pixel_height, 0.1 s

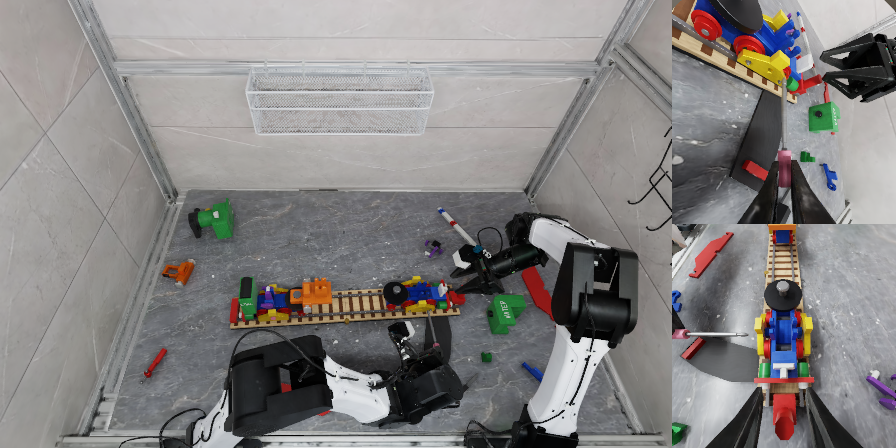R 302 796 478, -75 66 -5, -6 0 100, 41. L 224 820 315, 48 49 72, 67 -74 6, 12. Camera 888, 1 77 64, 100 -1 0

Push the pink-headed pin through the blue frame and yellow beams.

R458283092500500500501 L429353051501499507488
